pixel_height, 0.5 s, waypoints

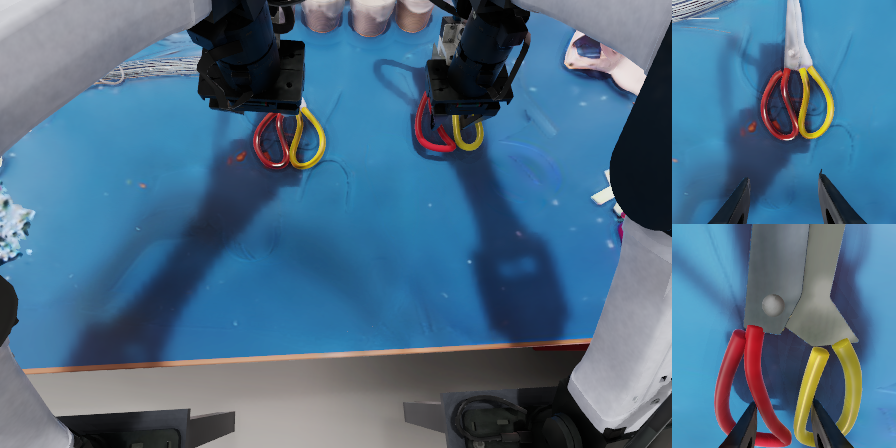R 177 505 366, 0 100 0, 100 0 7, 37. L -73 417 319, 1 97 24, 100 0 -5, 47. Camera 543, 3 93 38, 100 -3 0

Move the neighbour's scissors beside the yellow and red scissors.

R423126037500494500463 L264106126500500500501
